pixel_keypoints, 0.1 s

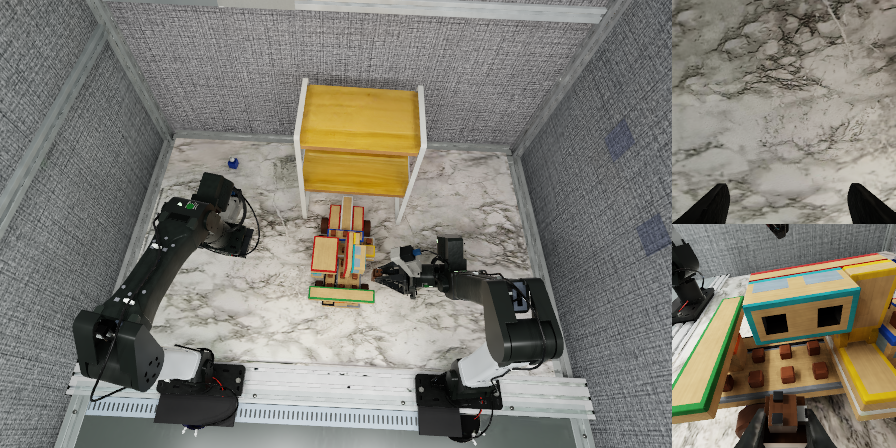R 110 129 946, -97 2 23, 13 -80 59, 24. L -250 47 903, 4 25 97, 98 20 -9, 77. Camera 981, 2 -48 -88

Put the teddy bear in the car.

R585573505537578504537567487 L379512500417536500377523500
